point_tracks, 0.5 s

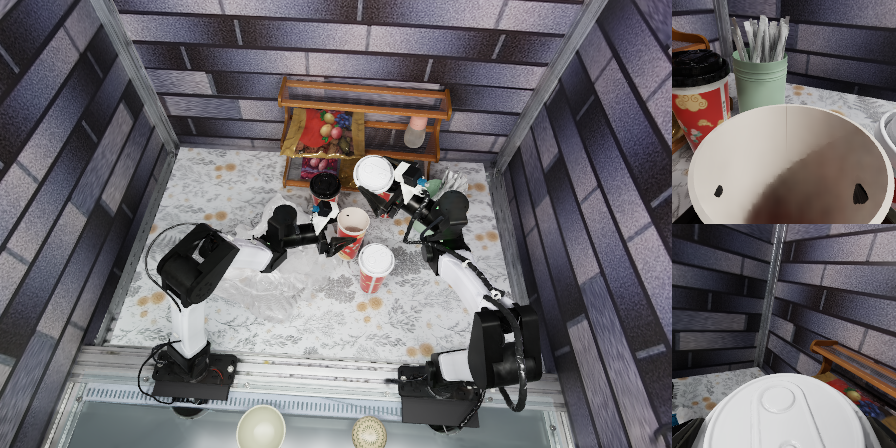R 90 -109 824, -79 -59 16, 61 -75 25, 90. L 30 11 985, 96 -14 24, 26 79 -56, 78. Camera 1002, 2 -53 -85
0: (420.0, 207.0, 0.805)
1: (361.5, 193.5, 0.810)
2: (390.2, 158.5, 0.837)
10: (303.4, 234.7, 0.956)
11: (352.3, 243.1, 0.957)
12: (342.3, 214.1, 1.012)

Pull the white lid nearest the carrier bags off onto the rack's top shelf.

0: (423.2, 191.9, 0.814)
1: (373.4, 165.8, 0.856)
2: (411.3, 145.4, 0.874)
10: (305.1, 243.4, 0.983)
11: (352.9, 248.4, 0.985)
12: (342.2, 219.7, 1.032)
